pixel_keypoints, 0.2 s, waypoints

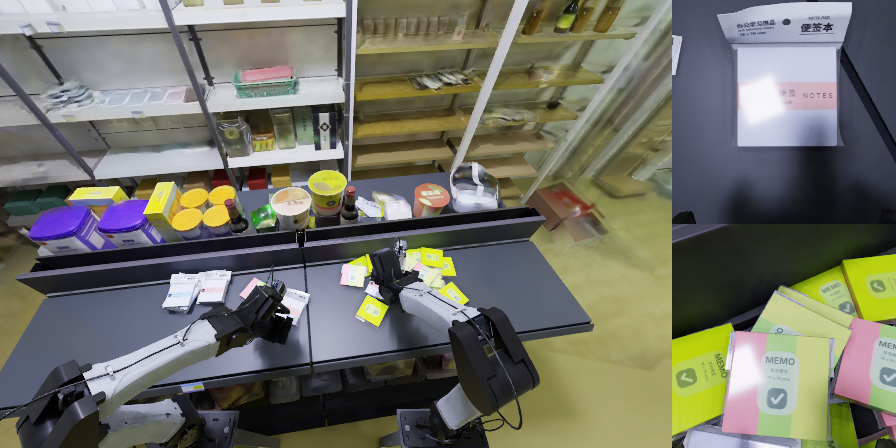R 192 152 867, 29 -8 95, 94 23 -27, 88. L -174 278 776, 17 25 95, 94 25 -24, 88. Camera 854, -1 -65 -76

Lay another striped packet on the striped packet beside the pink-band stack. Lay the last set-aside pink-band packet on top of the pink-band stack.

R556584497542560499578576494 L422647494459649497422628496
